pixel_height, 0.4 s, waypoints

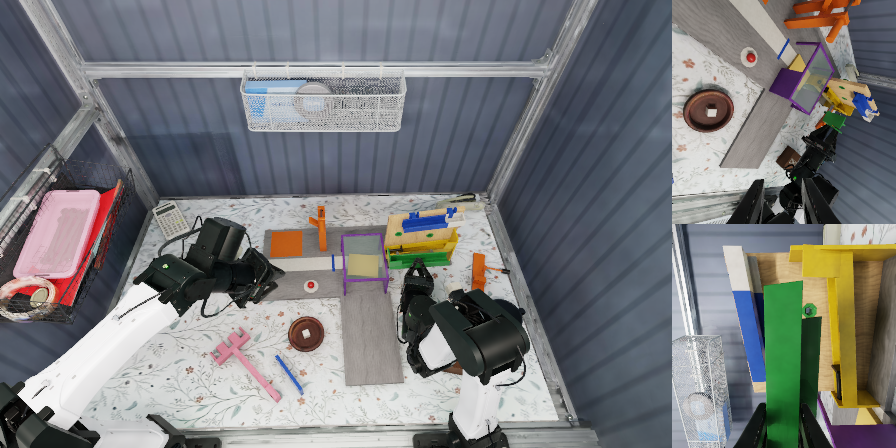R 199 785 502, 18 1 98, -2 100 -1, 19. L -131 665 395, 52 75 41, 54 -66 52, 25. Camera 925, -1 78 63, 100 1 0

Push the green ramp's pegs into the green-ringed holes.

R420259127499503509481 L276279258500499501501
